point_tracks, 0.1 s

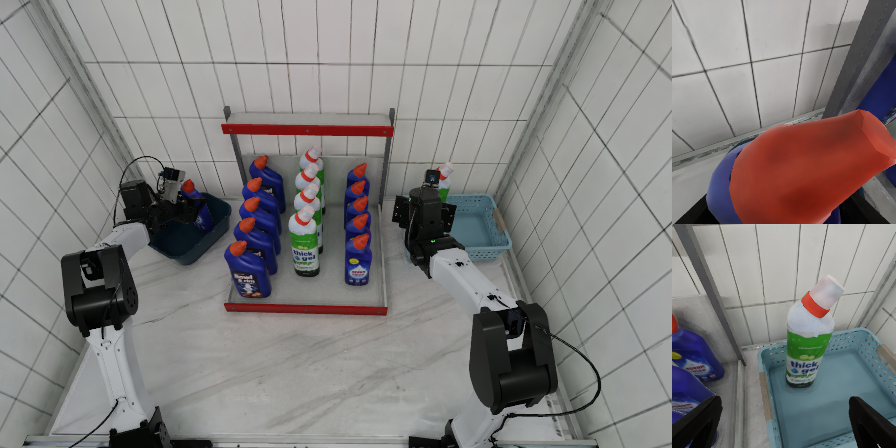R 217 -50 913, 22 -45 87, 97 18 -15, 91. L -413 -75 1067, 40 -39 83, 91 29 -30, 67. Camera 900, 0 -65 -76
0: (422.9, 225.6, 0.809)
1: (401.1, 199.9, 0.921)
2: (446.4, 207.4, 0.904)
10: (160.5, 213.3, 0.968)
11: (205.4, 202.1, 1.054)
12: (181.6, 194.0, 1.080)

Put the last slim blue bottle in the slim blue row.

0: (430.1, 218.4, 0.822)
1: (405.2, 192.4, 0.930)
2: (450.4, 198.3, 0.918)
10: (156.4, 205.8, 0.944)
11: (196.8, 192.7, 1.036)
12: (183.9, 188.3, 1.050)
